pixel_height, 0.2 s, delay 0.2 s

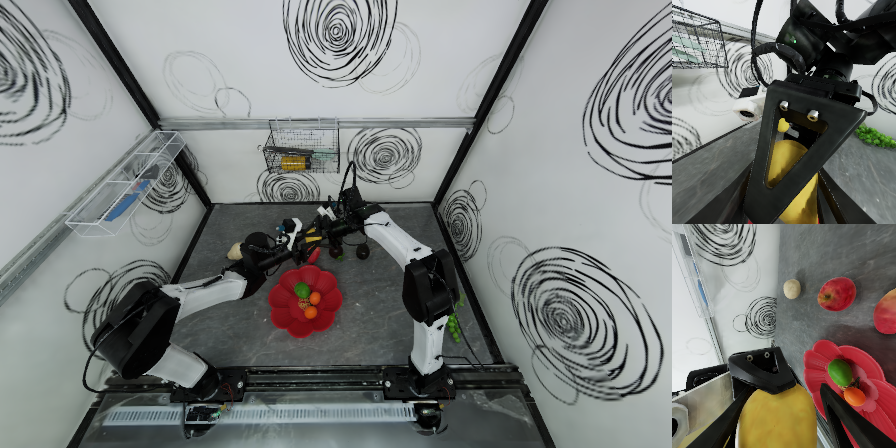R -80 582 427, -89 44 -8, 44 89 10, 70. L -73 575 427, 82 6 57, 57 -5 -82, 50. Camera 799, 0 77 64, 100 0 0

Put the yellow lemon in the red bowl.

R330232243500505494501 L313239215497498503458
